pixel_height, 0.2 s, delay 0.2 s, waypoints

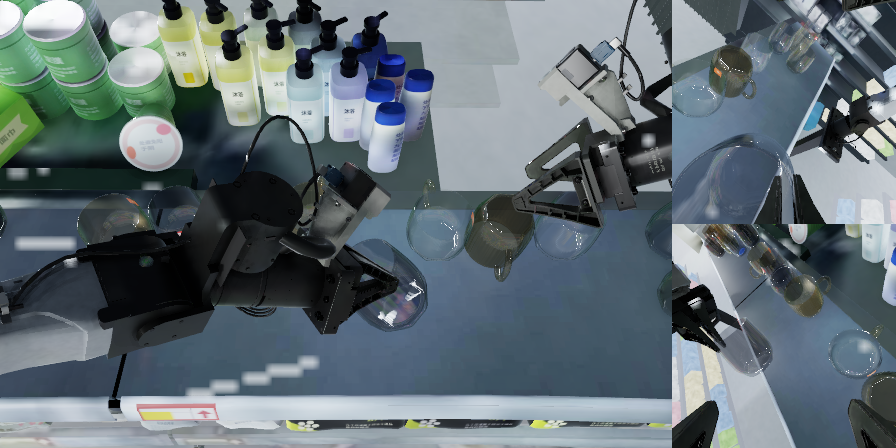R 212 439 298, -78 62 8, 45 48 75, 92. L 60 491 209, 87 47 16, 42 -53 -74, 9. Camera 709, 2 87 49, 100 -2 0

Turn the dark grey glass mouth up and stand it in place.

R526192210498493455501 L401281199514508533491
